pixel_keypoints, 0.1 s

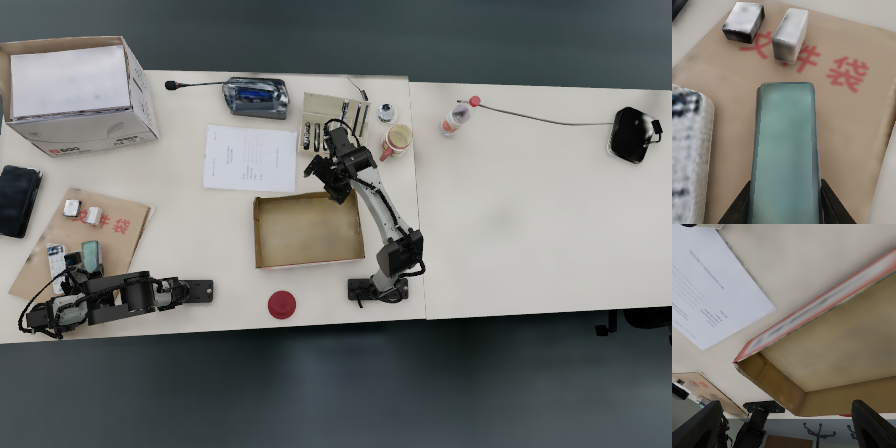R -49 -112 1193, -48 19 86, 72 64 27, 93. L -705 131 1186, -24 -55 80, 97 -16 18, 43. Camera 1331, 14 -15 -98

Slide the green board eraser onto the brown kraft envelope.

R503425500468421499498463501 L249611510262563501255565508
